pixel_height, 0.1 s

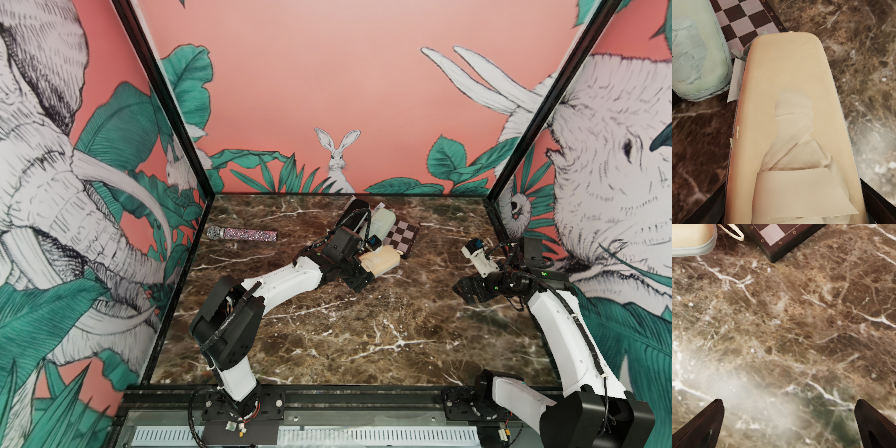R 377 730 393, -22 86 47, 91 0 42, 93. L 91 776 456, 52 76 38, 57 2 -82, 78. Camera 894, 1 78 63, 100 -2 0

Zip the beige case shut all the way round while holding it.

R473280170505510503501 L387238176516480481460
